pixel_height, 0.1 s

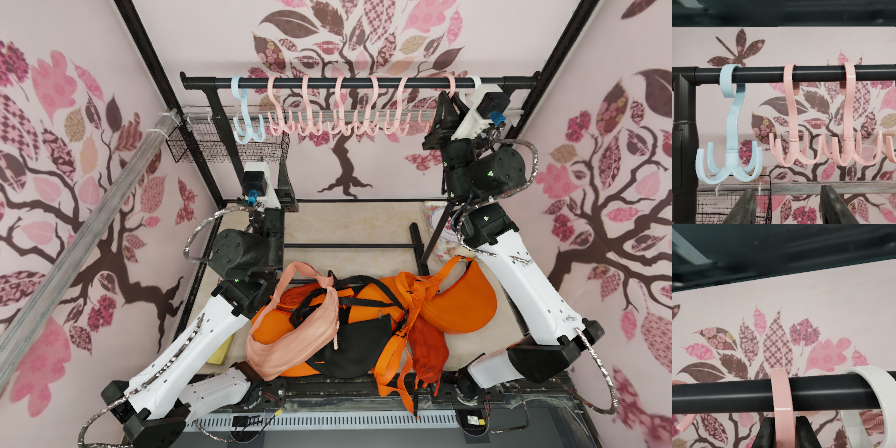R 209 248 507, -12 -53 84, 98 9 20, 10. L -124 326 413, 0 -48 88, 100 1 1, 40. Camera 906, 0 78 63, 100 0 0

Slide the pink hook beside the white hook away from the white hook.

R439101655498501494494 L272164581500500500501
